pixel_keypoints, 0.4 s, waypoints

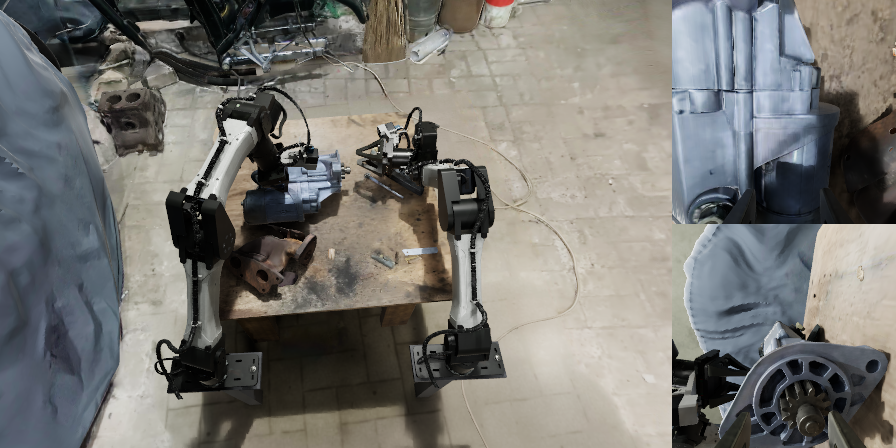R 69 -186 1071, -99 -6 14, 11 39 91, 47. L -134 -107 977, 23 44 87, 11 87 -48, 39. Camera 931, -2 -51 -86

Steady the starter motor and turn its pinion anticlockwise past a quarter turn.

R567415517524406518524424509 L431400514449457510448433508
